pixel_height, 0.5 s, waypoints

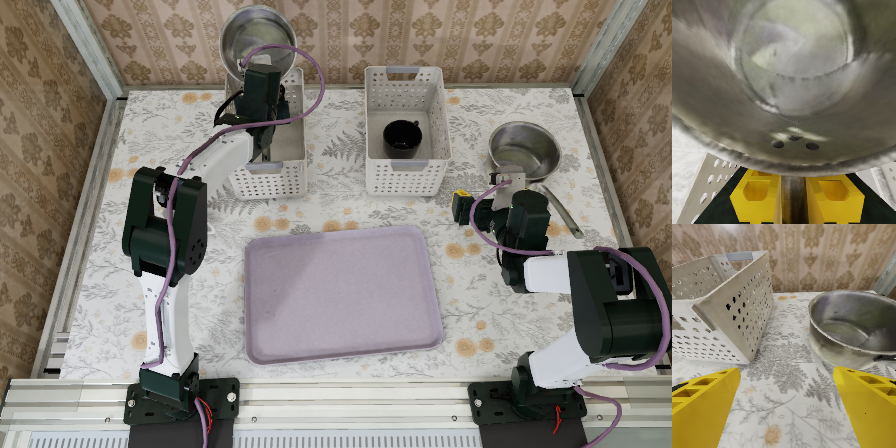R 298 869 547, -13 40 91, 99 6 11, 94. L -152 800 738, -7 53 85, 99 -4 11, 11. Camera 956, 0 88 48, 100 0 0

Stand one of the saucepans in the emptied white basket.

R486193087 L265115136493500500489
